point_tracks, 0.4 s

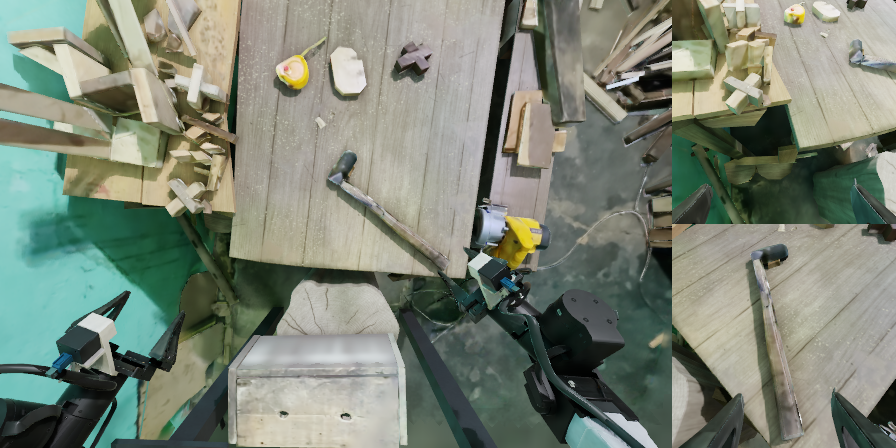R 221 74 518, -51 -60 62, 77 -64 1, 58. L -297 137 454, 30 -77 57, 94 35 -3, 92. Camera 500, -4 5 -100
0: (515.6, 317.1, 0.444)
1: (440.3, 278.3, 0.518)
2: (472.9, 250.8, 0.519)
10: (91.8, 391.6, 0.386)
11: (183.0, 321.5, 0.453)
12: (119.0, 296.9, 0.456)

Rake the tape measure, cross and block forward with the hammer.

0: (495.1, 296.7, 0.481)
1: (424.1, 268.5, 0.549)
2: (451.0, 238.6, 0.549)
10: (91.8, 391.6, 0.385)
11: (183.1, 321.5, 0.452)
12: (119.0, 296.8, 0.455)
